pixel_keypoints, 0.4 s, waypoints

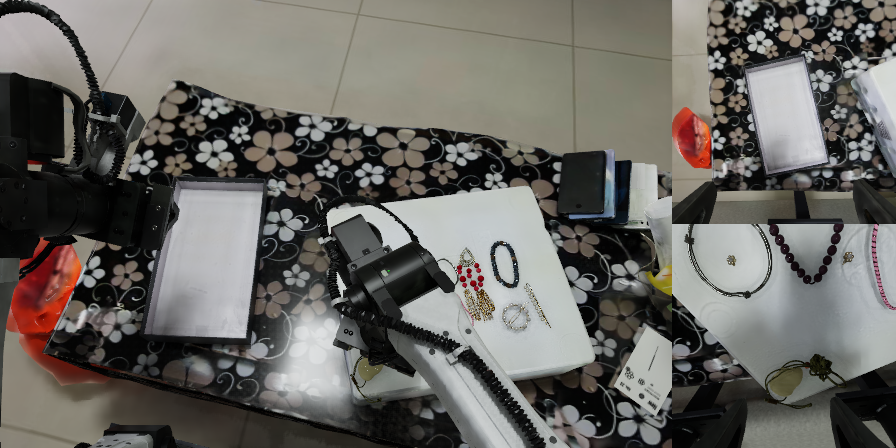R 58 169 652, 1 47 88, 93 33 -19, 59. L -239 -22 559, 10 -4 99, 97 22 -9, 94. Camera 812, 0 -45 -89

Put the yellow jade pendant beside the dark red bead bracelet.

R542668502509678506562726497 L232472500346488499253457500
